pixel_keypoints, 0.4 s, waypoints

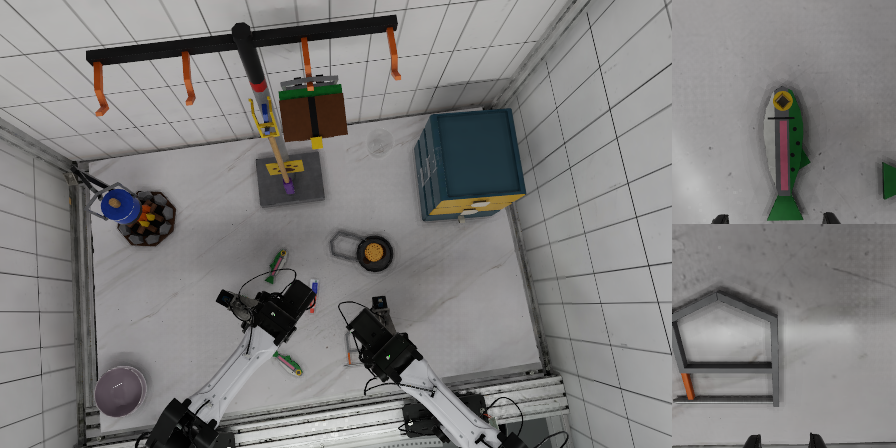R 108 289 1045, 0 20 98, 99 -11 2, 24. L -194 207 1076, -43 -2 90, 43 -88 19, 41. Camera 1164, 0 -19 -98

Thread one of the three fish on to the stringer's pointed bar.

R544677558532674552546671552 L435644500427609501413647499
